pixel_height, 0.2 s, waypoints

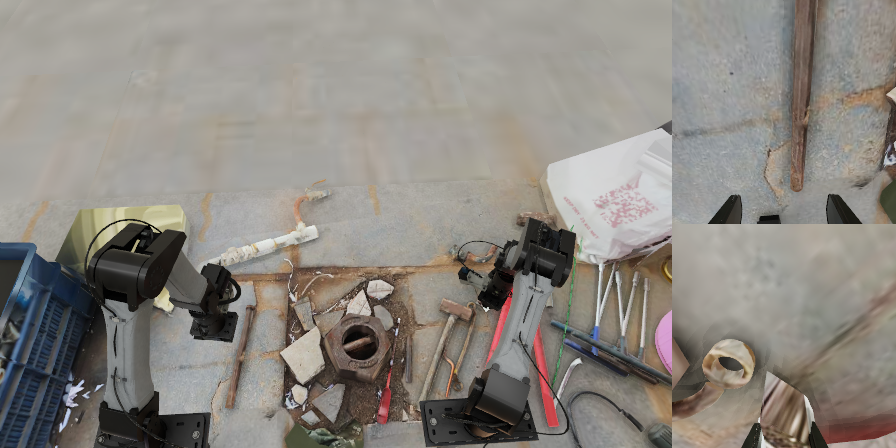R 439 1171 490, 1 100 0, 60 0 80, 24. L -308 1043 350, 0 100 -1, 100 0 -10, 49. Camera 1201, -1 83 55, 100 1 0

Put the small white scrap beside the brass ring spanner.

R487301031502499500493 L222336158500500500501
